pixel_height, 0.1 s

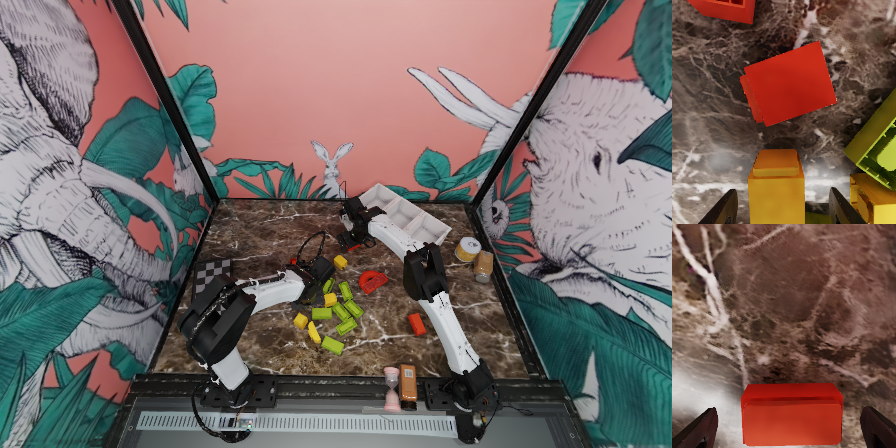R 76 867 615, -15 95 29, 88 -1 48, 91. L -82 863 375, -6 96 26, 97 -1 23, 57. Camera 894, 1 77 63, 100 -1 0

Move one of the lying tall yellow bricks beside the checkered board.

R352244016499499500500 L307301020498499501499
